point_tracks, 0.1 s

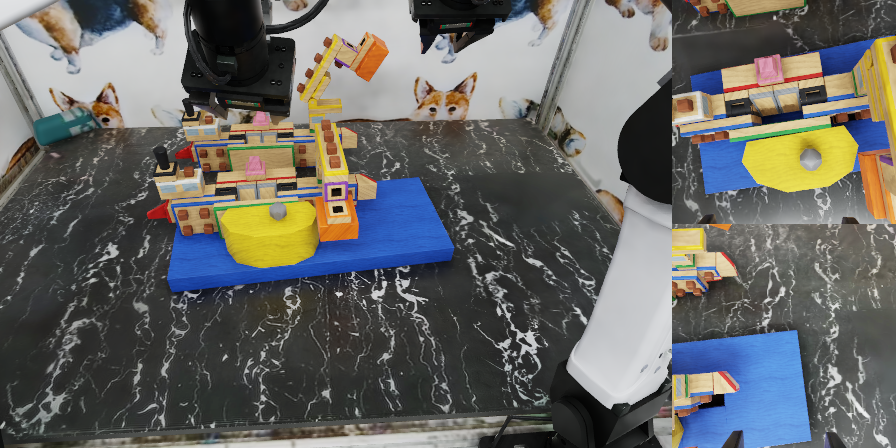R 130 -226 534, -3 24 97, 100 -3 4, 37. L -99 -131 496, -6 28 96, 100 9 3, 55. Camera 505, 0 -74 -67
0: (473.6, -37.9, 0.418)
1: (418.1, 42.5, 0.533)
2: (463.2, 42.1, 0.535)
10: (232.1, 38.7, 0.381)
11: (282.7, 113.8, 0.498)
12: (217.8, 107.6, 0.495)

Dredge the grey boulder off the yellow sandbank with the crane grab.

0: (500.6, -23.0, 0.427)
1: (440.6, 60.0, 0.539)
2: (484.6, 58.3, 0.542)
10: (278.0, 61.2, 0.378)
11: (313.0, 121.3, 0.500)
12: (246.4, 118.6, 0.491)
